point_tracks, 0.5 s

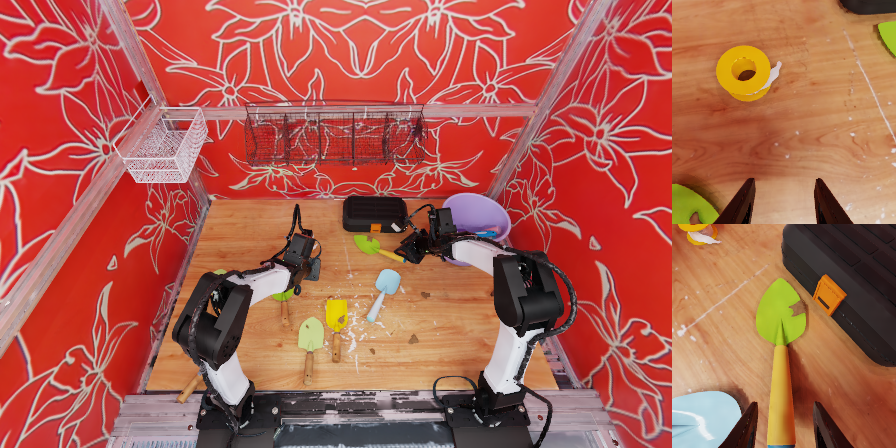R 214 78 993, -53 14 83, 63 -60 50, 41. L -87 134 968, 13 6 99, 98 11 -14, 42. Camera 894, 0 -64 -77
0: (430.1, 245.0, 0.893)
1: (396.2, 253.8, 0.978)
2: (405.9, 242.0, 1.008)
10: (299.4, 269.3, 0.849)
11: (318.2, 267.2, 0.964)
12: (299.5, 264.7, 0.973)

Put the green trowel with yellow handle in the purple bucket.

0: (429.4, 244.7, 0.893)
1: (394.8, 253.2, 0.976)
2: (404.4, 241.0, 1.007)
10: (299.3, 266.4, 0.852)
11: (318.0, 262.7, 0.967)
12: (299.3, 260.2, 0.975)
